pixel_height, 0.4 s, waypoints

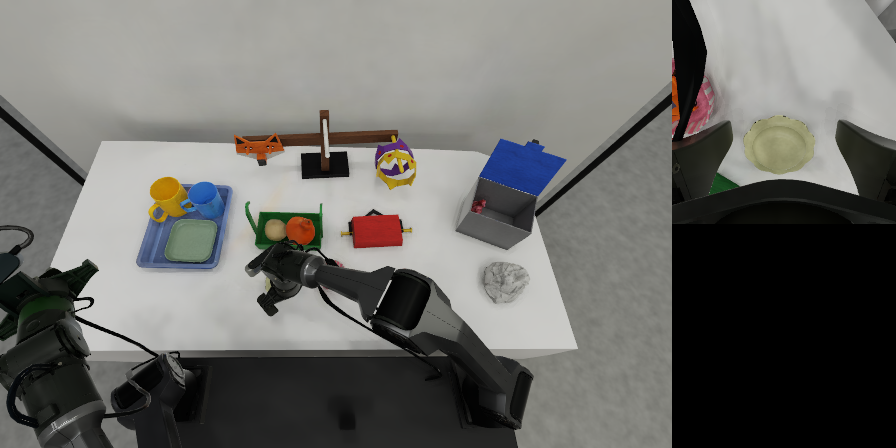R -98 809 220, -1 100 1, -74 0 -67, 98. L -464 527 165, -63 52 57, -68 -1 -74, 16. Camera 859, 2 89 46, 100 -2 0

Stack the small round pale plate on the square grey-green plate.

R288289012499500500501 L047279331500500500501
